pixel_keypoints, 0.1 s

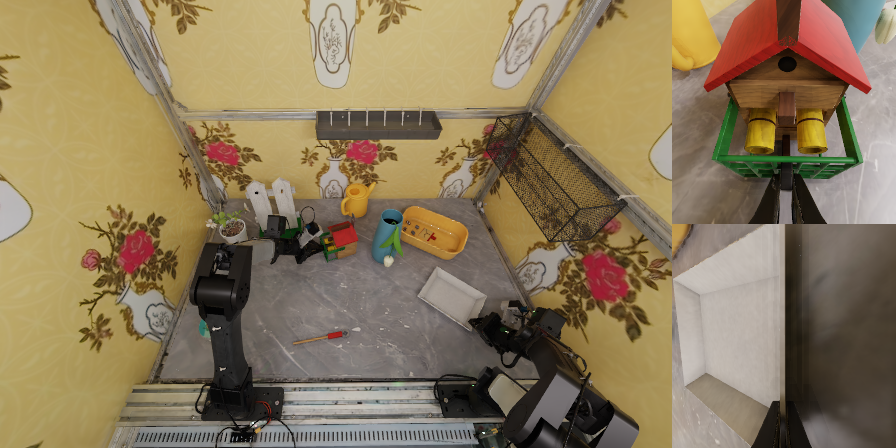R 420 302 758, -26 3 96, 61 78 14, 3. L -62 88 904, 80 10 59, 35 72 -60, 7. Camera 802, -1 -64 -77

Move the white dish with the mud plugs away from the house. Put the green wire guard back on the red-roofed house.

R673672500636645501638650499 L453534500485545492481528509
